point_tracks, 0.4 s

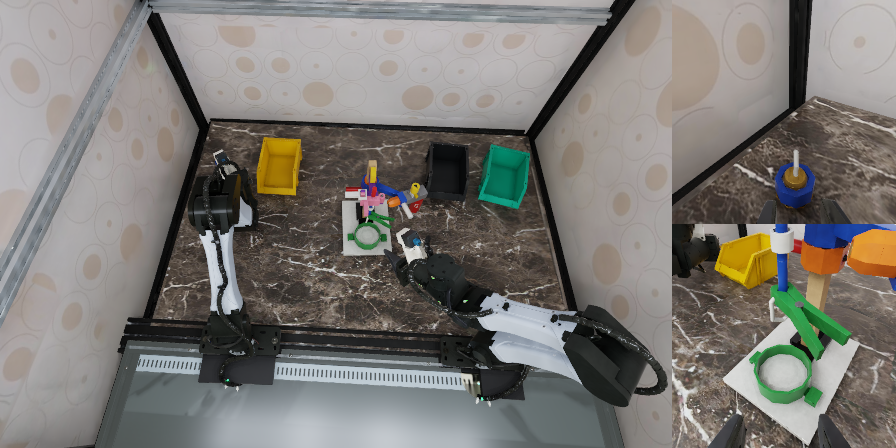R 149 61 928, -55 -51 67, 81 -52 26, 42. L -353 -184 1146, -53 -69 49, 85 -48 23, 26. Camera 978, 0 -47 -89
0: (427.9, 276.5, 0.848)
1: (384.9, 254.8, 0.920)
2: (403.5, 241.6, 0.936)
10: (238.8, 190.3, 1.087)
11: (230.5, 162.4, 1.152)
12: (217.0, 168.9, 1.141)

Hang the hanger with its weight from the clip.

0: (427.9, 276.6, 0.848)
1: (384.8, 254.8, 0.920)
2: (403.6, 241.6, 0.936)
10: (238.2, 189.6, 1.096)
11: (229.5, 162.4, 1.161)
12: (218.0, 167.8, 1.152)
